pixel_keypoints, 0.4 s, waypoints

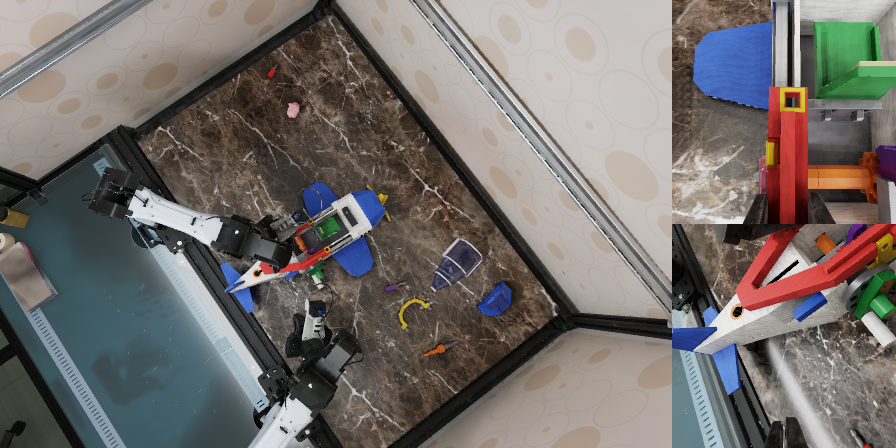R -93 229 1152, -39 -52 76, 89 1 46, 3. L -121 23 1242, 44 -14 89, 52 84 -13, 21. Camera 1346, 0 -15 -99

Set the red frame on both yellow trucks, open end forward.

R480696500458642502465641499 L427525498459527498449501499
